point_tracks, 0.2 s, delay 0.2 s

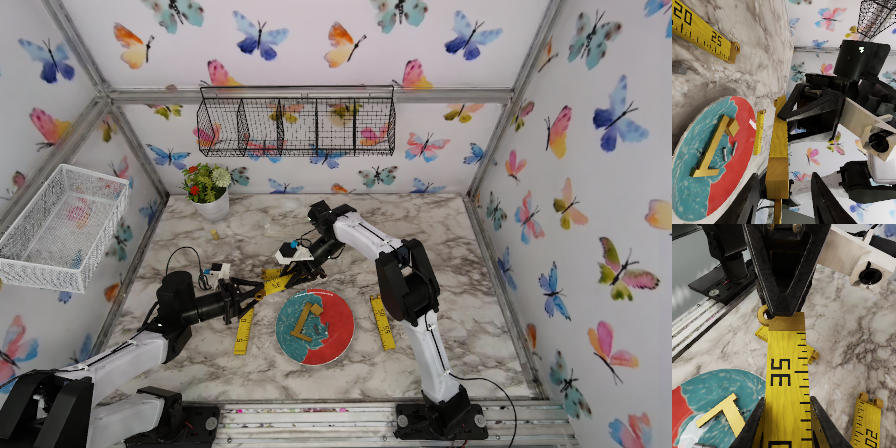R -128 145 842, -75 65 8, -51 -65 56, 30. L -190 166 803, 85 -19 49, 19 -75 -63, 41. Camera 884, 0 -63 -77
0: (321.4, 250.2, 0.832)
1: (290.7, 287.7, 0.827)
2: (282.5, 273.1, 0.856)
10: (207.8, 306.8, 0.745)
11: (259.3, 283.6, 0.784)
12: (258.2, 298.9, 0.822)

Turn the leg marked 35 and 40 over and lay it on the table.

0: (321.4, 250.2, 0.832)
1: (290.2, 286.7, 0.830)
2: (283.1, 274.0, 0.854)
10: (209.7, 307.4, 0.750)
11: (260.1, 283.3, 0.791)
12: (259.3, 298.4, 0.829)
